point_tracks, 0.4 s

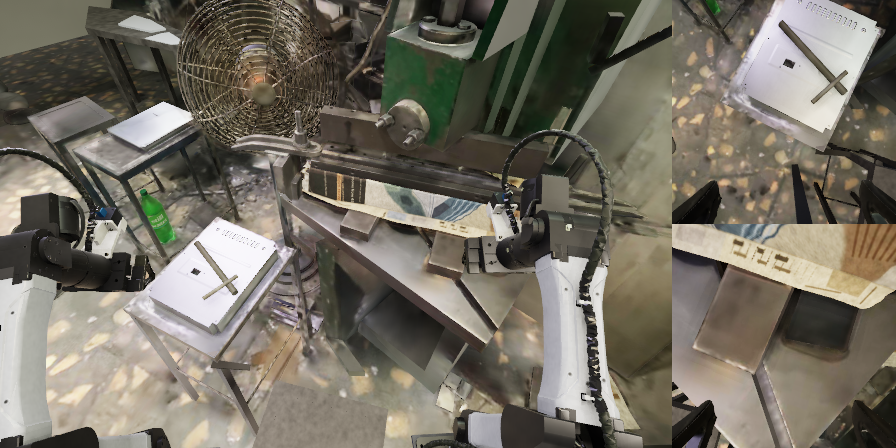R 303 71 682, -1 23 97, 100 -1 1, 93. L -404 101 666, 0 24 97, 100 -2 0, 93. Camera 863, -1 -68 -73
0: (522.4, 250.7, 0.565)
1: (461.3, 260.4, 0.681)
2: (518.5, 259.5, 0.683)
10: (81.1, 269.3, 0.550)
11: (155.1, 276.1, 0.667)
12: (96.1, 277.0, 0.666)

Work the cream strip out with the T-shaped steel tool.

0: (498.3, 257.0, 0.569)
1: (439.8, 264.0, 0.684)
2: (495.6, 260.8, 0.690)
